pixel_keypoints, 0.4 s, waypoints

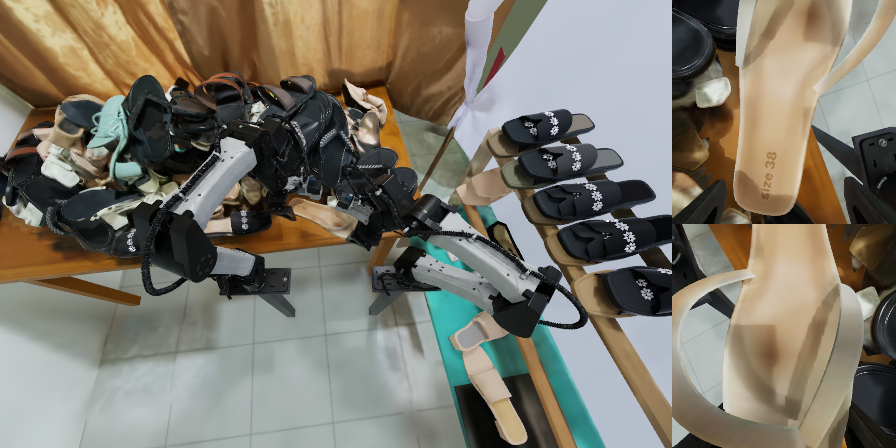R 51 12 714, -56 17 81, 40 -81 44, 74. L -109 -53 710, 38 51 77, -22 86 -46, 82. Camera 917, 1 -45 -89

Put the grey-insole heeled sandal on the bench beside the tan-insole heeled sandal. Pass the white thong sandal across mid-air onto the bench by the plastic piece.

R549493487514517497520494473 L422412453440482471451431473
